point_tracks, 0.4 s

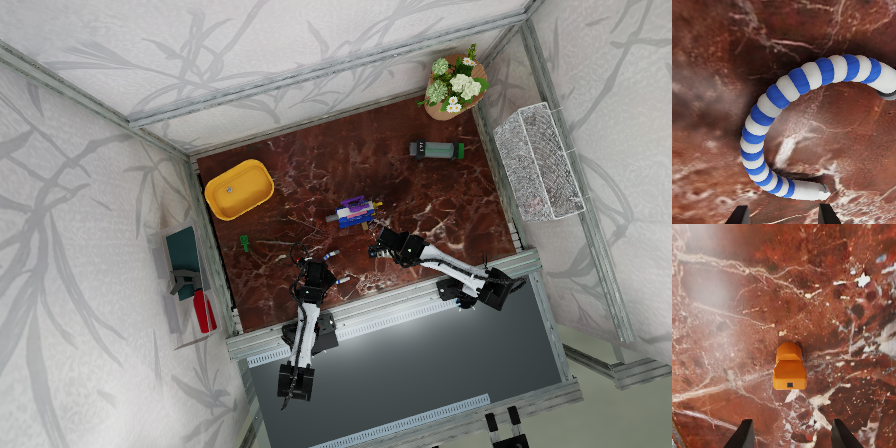R 223 84 1277, -1 4 100, -19 -98 4, 42. L -30 201 1311, 27 -7 96, 66 -72 -23, 35. Camera 1378, 0 -5 -100
0: (404.4, 248.0, 1.157)
1: (399.3, 255.6, 1.276)
2: (395.9, 238.8, 1.278)
10: (317.5, 285.8, 1.196)
11: (332.7, 273.1, 1.304)
12: (323.0, 283.2, 1.317)

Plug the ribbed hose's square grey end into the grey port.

0: (404.6, 248.1, 1.157)
1: (399.5, 255.8, 1.275)
2: (396.0, 238.7, 1.278)
10: (315.7, 284.3, 1.199)
11: (333.7, 270.8, 1.302)
12: (320.8, 275.9, 1.321)
